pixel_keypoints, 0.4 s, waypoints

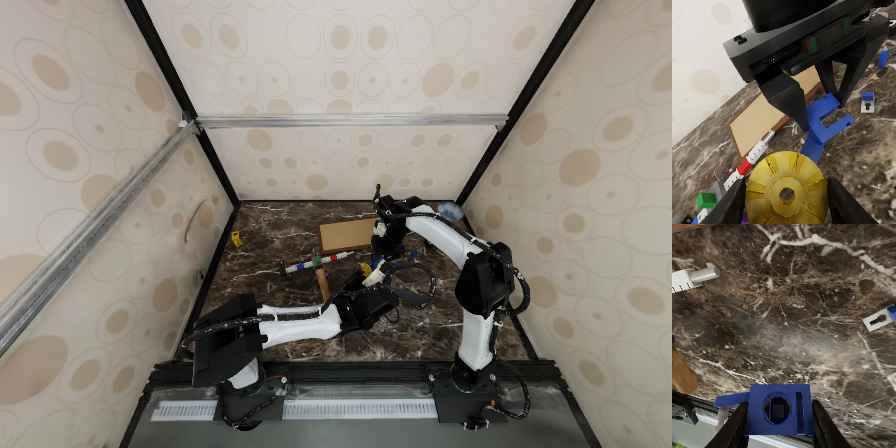R 150 123 761, -24 69 68, 97 10 24, 40. L 92 157 697, 16 -43 89, 78 60 15, 59. Camera 799, 0 -63 -77

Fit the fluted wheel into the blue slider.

R555517498537550505541550494 L526614502536582501519564502
